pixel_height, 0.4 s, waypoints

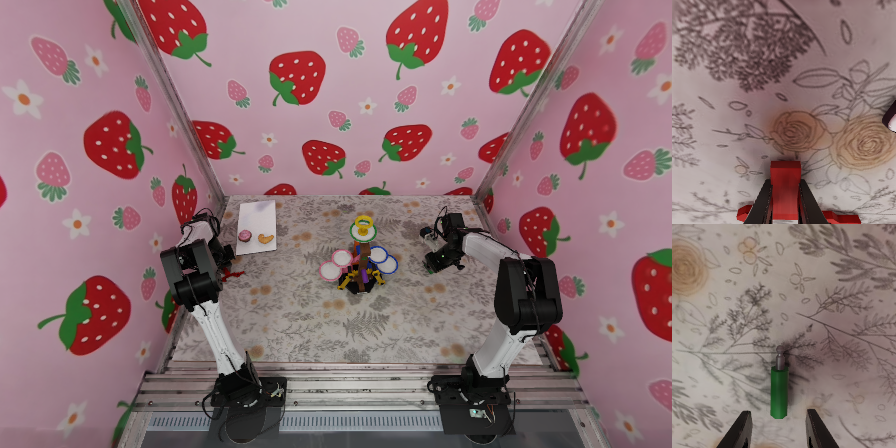R 337 840 497, -11 97 23, 90 0 44, 37. L -408 872 498, 1 100 -1, 88 0 48, 17. Camera 886, -1 78 63, 100 1 0

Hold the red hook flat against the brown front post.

R433264047500500500499 L251271085551497504483
